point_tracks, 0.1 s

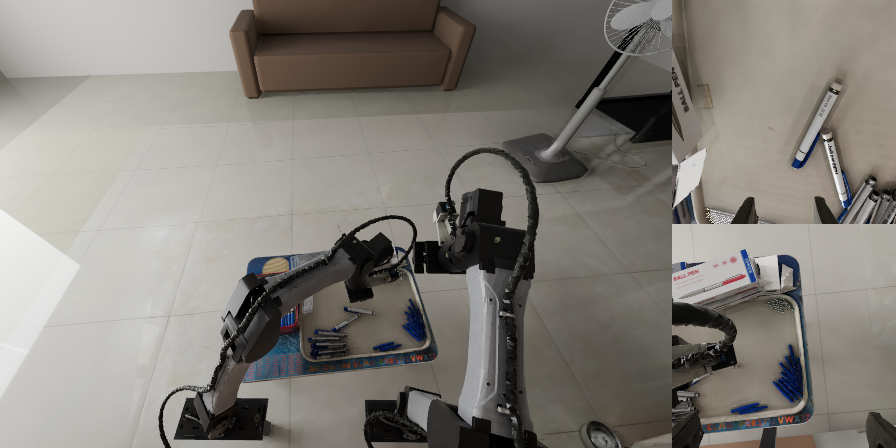R 228 82 602, 0 20 98, 100 0 0, 93. L 62 199 776, 7 55 83, 21 81 -55, 34. Camera 824, 1 -64 -76
0: (460.5, 255.5, 0.485)
1: (411.2, 260.2, 0.602)
2: (461.0, 260.2, 0.602)
10: (357.0, 276.5, 0.676)
11: (359.7, 301.0, 0.761)
12: (354.9, 283.5, 0.791)

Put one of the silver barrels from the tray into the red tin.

10: (362.3, 280.3, 0.688)
11: (361.2, 306.2, 0.769)
12: (359.4, 290.6, 0.798)
